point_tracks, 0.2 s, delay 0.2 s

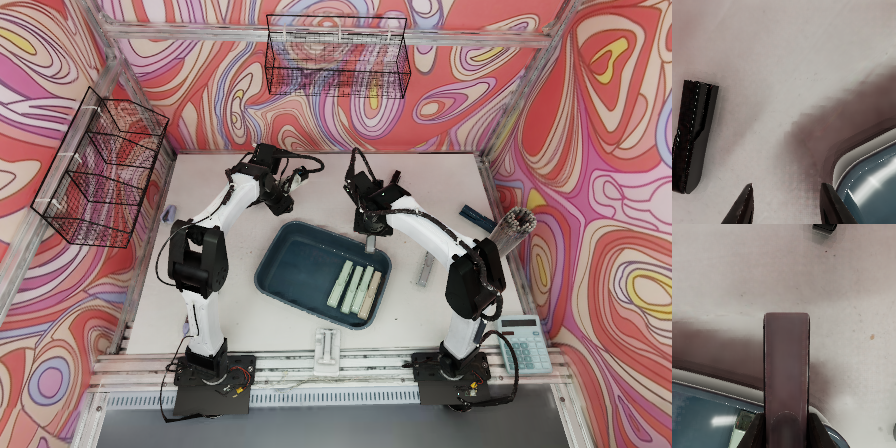R 101 11 990, 3 21 98, 99 11 -6, 25. L -153 -60 1047, 22 22 95, 62 72 -31, 43. Camera 980, 3 -52 -85
0: (375.0, 218.4, 0.873)
1: (364.0, 227.1, 0.991)
2: (379.8, 228.9, 0.989)
10: (268.8, 191.7, 0.933)
11: (290.9, 211.4, 1.037)
12: (278.8, 196.6, 1.056)

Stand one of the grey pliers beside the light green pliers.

0: (356.3, 231.8, 0.840)
1: (352.9, 238.1, 0.959)
2: (362.6, 240.5, 0.956)
10: (255.3, 180.1, 0.965)
11: (279.6, 201.4, 1.066)
12: (270.6, 185.5, 1.088)
